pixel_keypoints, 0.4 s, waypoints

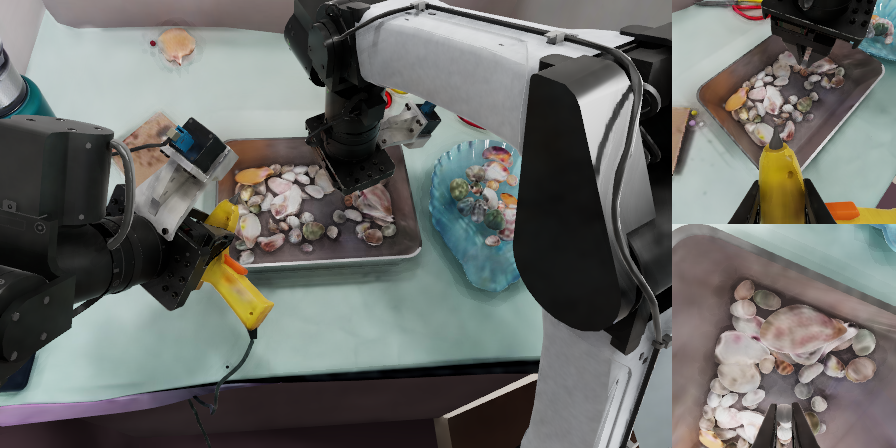R 12 -51 606, -4 43 90, 45 81 -37, 12. L -125 7 476, 40 -13 91, 77 58 -26, 30. Camera 558, 8 -48 -87

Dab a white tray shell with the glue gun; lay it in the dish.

R537320421493396423508421439 L279545500391528503364494497
